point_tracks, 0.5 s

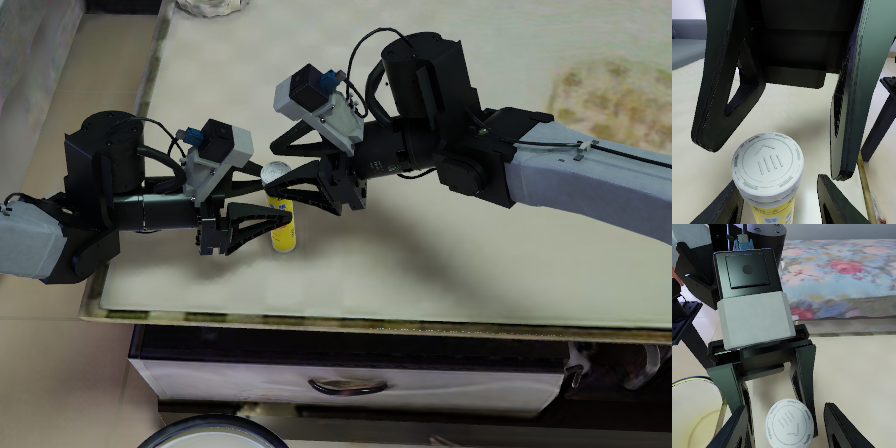R -60 -60 730, -94 15 32, 6 -83 56, 54. L -65 -28 767, 96 -5 28, 20 81 -55, 52. Camera 718, 0 -57 -82
0: (388.5, 146.9, 0.692)
1: (275.4, 195.7, 0.709)
2: (282.9, 140.8, 0.751)
10: (166.0, 203.0, 0.734)
11: (282.3, 225.1, 0.747)
12: (272.3, 173.7, 0.787)

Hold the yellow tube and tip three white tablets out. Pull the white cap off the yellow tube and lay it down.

0: (386.5, 148.8, 0.695)
1: (274.2, 196.3, 0.715)
2: (283.5, 142.9, 0.757)
10: (169.9, 201.5, 0.735)
11: (286.2, 221.4, 0.751)
12: (274.3, 171.6, 0.791)
